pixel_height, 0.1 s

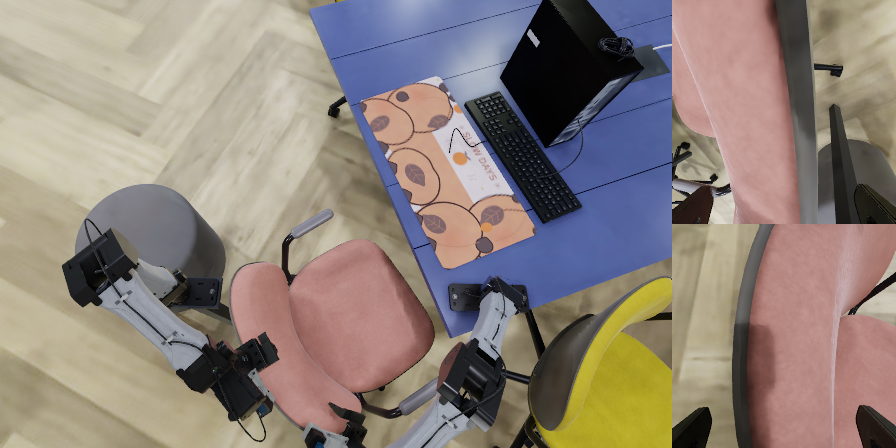R -31 960 -117, -63 63 45, 49 -13 86, 92. L -186 934 22, 20 97 12, -83 23 -51, 92. Camera 978, 0 93 36, 100 0 0

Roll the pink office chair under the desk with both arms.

R323423013502500498491 L259358044501500501491
